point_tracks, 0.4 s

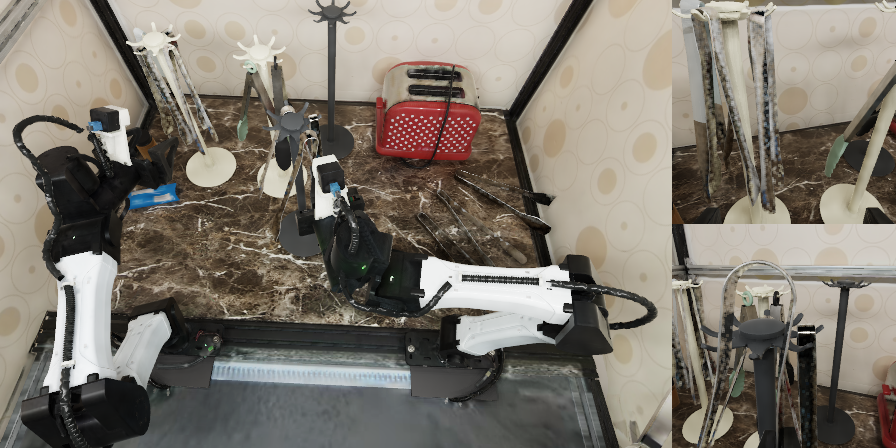R -32 -82 604, -28 -86 42, 96 -24 16, 3. L -342 -159 695, 28 -76 58, 96 26 -13, 73. Camera 862, 2 -48 -88
0: (337.3, 238.7, 0.553)
1: (309.6, 175.5, 0.602)
2: (323.2, 172.5, 0.606)
10: (113.2, 183.7, 0.625)
11: (176.1, 144.8, 0.689)
12: (131.9, 133.4, 0.701)

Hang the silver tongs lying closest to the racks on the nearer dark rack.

0: (332.4, 231.4, 0.559)
1: (305.6, 169.4, 0.608)
2: (317.3, 166.8, 0.611)
10: (113.3, 183.7, 0.625)
11: (176.1, 144.8, 0.689)
12: (132.1, 133.4, 0.701)
